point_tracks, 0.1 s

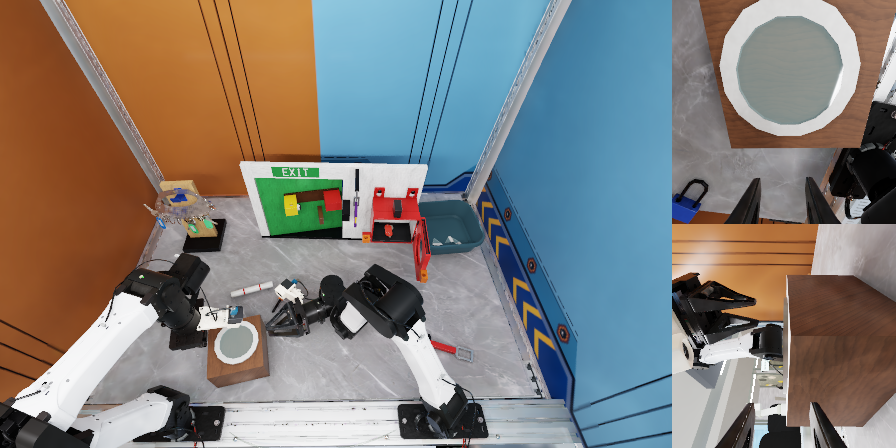R -163 268 815, -91 33 -25, 2 63 77, 40. L -313 265 751, 4 63 77, 20 75 -63, 33. Camera 888, -1 -64 -77
0: (315.6, 310.6, 0.845)
1: (269.7, 324.7, 0.792)
2: (273.8, 333.6, 0.838)
10: (180.9, 316.1, 0.658)
11: (201.6, 348.3, 0.734)
12: (203.0, 326.3, 0.767)

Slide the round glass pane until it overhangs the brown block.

0: (316.3, 312.6, 0.842)
1: (270.7, 327.7, 0.793)
2: (274.0, 335.0, 0.831)
10: (182.7, 314.9, 0.662)
11: (201.9, 348.7, 0.736)
12: (205.0, 323.7, 0.774)
